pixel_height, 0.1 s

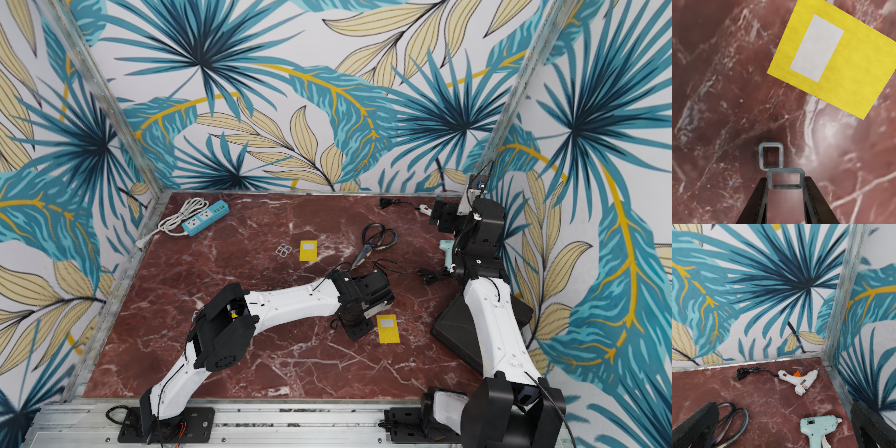R 308 567 536, 14 24 96, 99 0 -14, 92. L 76 849 339, 19 98 9, 47 -1 -88, 24. Camera 882, 2 77 63, 100 -2 0

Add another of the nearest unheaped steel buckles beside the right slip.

R458202314 L359329015502501500476
